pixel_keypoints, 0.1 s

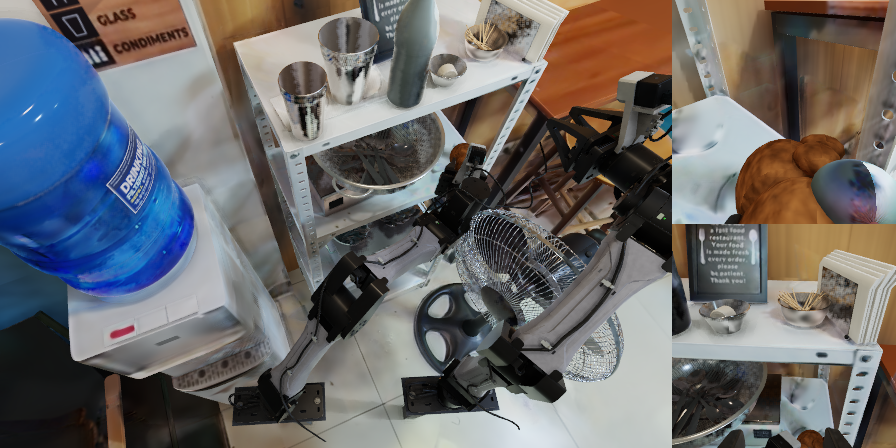R 344 -155 564, -45 -72 53, 89 -41 21, 42. L 303 -141 901, 28 -76 59, 96 26 -12, 45. Camera 458, -2 -50 -87

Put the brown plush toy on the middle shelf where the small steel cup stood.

R799422500712357499746333501 L624453519637397510612392508
